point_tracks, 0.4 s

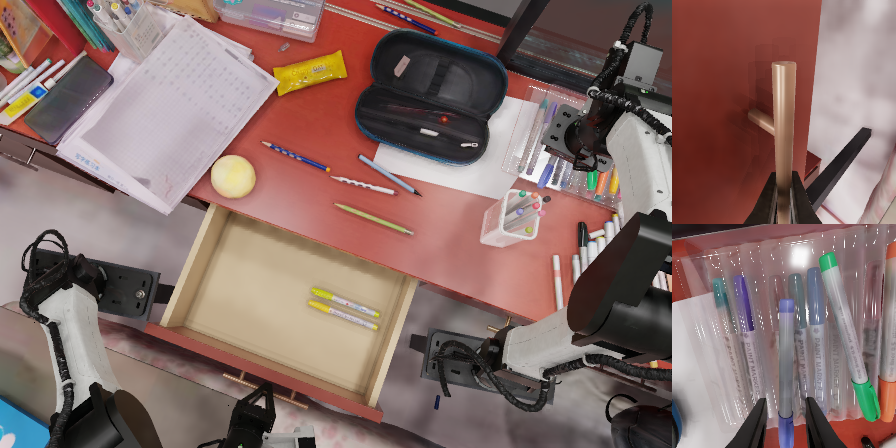R 367 -123 844, 9 2 100, 88 46 -9, 28. L -123 295 922, 24 -53 81, -25 77 58, 9. Camera 1027, 0 -17 -99
0: (593.3, 133.9, 0.724)
1: (550.3, 141.1, 0.846)
2: (577.5, 154.5, 0.841)
10: (239.8, 452.0, 0.824)
11: (264.7, 396.3, 0.930)
12: (267.6, 386.6, 0.913)

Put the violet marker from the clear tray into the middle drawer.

0: (588.7, 136.1, 0.741)
1: (547.4, 142.2, 0.863)
2: (574.1, 155.5, 0.858)
10: (239.8, 452.1, 0.824)
11: (265.2, 394.8, 0.928)
12: (267.1, 388.1, 0.916)
